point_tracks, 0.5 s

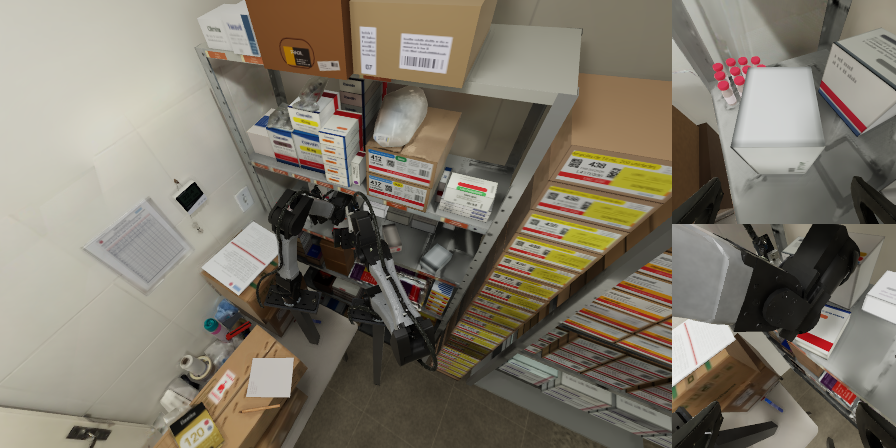R 38 28 1033, -33 -20 92, 94 -14 30, 93. L -79 -66 1309, -48 -18 86, 77 -54 32, 93. Camera 1078, -11 -61 -78
0: (360.5, 240.4, 0.923)
1: (331.6, 234.2, 1.016)
2: (361.5, 229.5, 1.051)
10: (330.8, 213.2, 1.207)
11: (328.2, 202.6, 1.328)
12: (308.1, 216.0, 1.291)

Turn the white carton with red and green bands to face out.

0: (361.3, 242.7, 0.934)
1: (330.7, 235.2, 1.020)
2: (359.6, 229.2, 1.060)
10: (330.6, 213.7, 1.207)
11: (327.9, 203.4, 1.329)
12: (307.7, 216.5, 1.291)
